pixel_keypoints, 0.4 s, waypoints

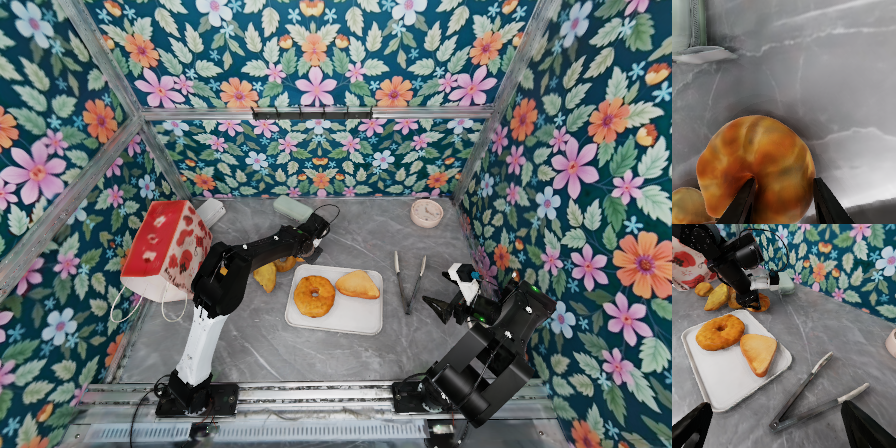R 262 163 731, -67 -28 68, 70 -55 46, 92. L -103 97 1019, -4 19 98, 80 60 -8, 42. Camera 884, 0 -63 -77

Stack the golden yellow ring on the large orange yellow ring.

R648628500588618497613573502 L470536503476548503467536502
